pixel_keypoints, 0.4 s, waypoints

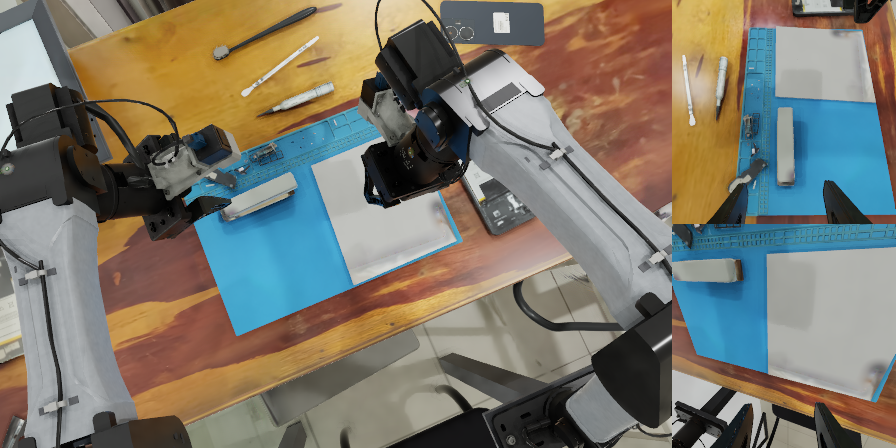R 63 -43 682, -31 31 90, 86 -30 40, 44. L -150 -49 659, 60 -12 80, 40 90 -17, 54. Camera 790, 0 -17 -99

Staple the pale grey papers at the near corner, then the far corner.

R595384496527457496572433498 L289450500390483499366399501
